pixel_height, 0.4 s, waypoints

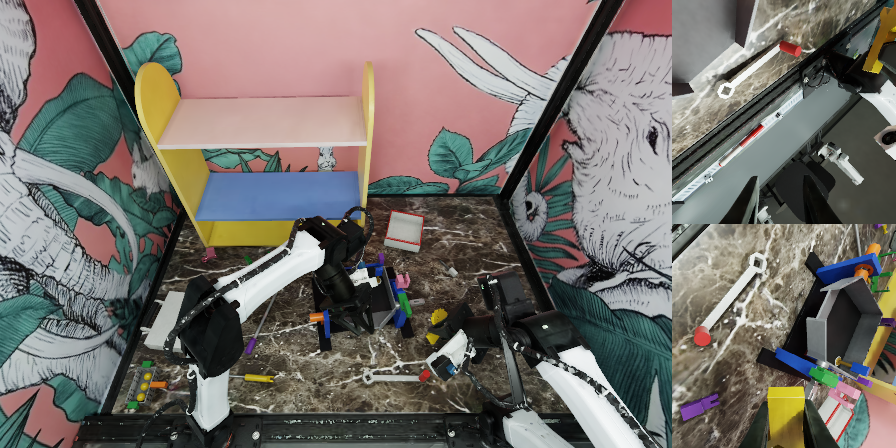R 214 703 276, -54 80 27, -53 -57 63, 22. L 55 681 281, 47 71 -53, 74 -64 -19, 30. Camera 878, 0 77 64, 100 0 0

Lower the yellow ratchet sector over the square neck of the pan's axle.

R409337171520474507478 L363330192494498503501
